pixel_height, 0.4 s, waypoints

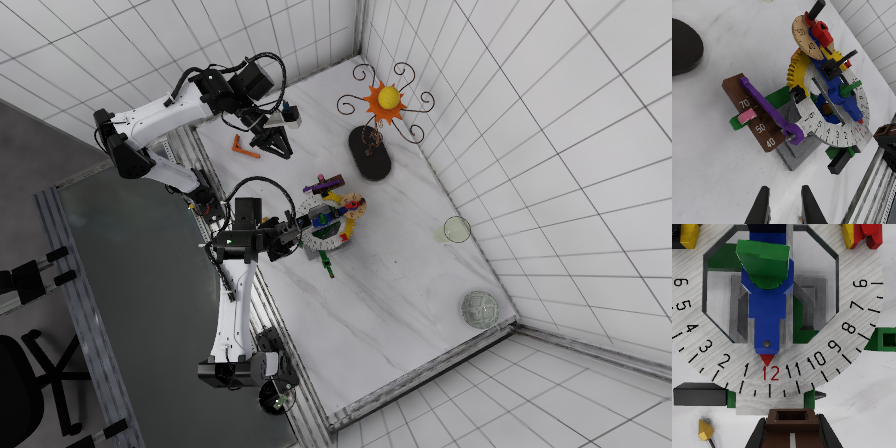R -126 789 100, 44 88 17, 40 -3 -91, 29. L -140 736 332, 61 61 -51, -23 -48 -85, 20. Camera 976, 0 98 17, 100 0 0

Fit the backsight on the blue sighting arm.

R295233177504501493471 L287153240500500500499
